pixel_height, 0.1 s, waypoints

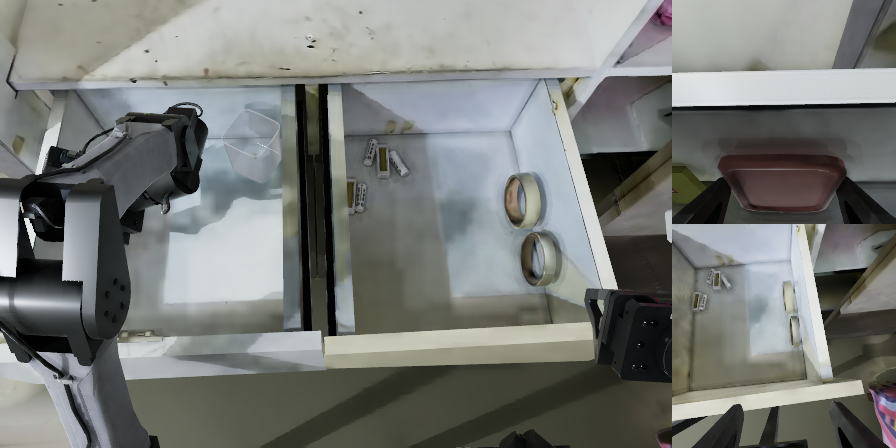R 290 436 123, 5 76 65, 100 -2 -6, 65. L -361 637 316, -88 46 -4, -4 1 100, 79. Camera 728, 2 91 42, 100 -2 0

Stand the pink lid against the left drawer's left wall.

R630300292499500500501 L085206095499501500460
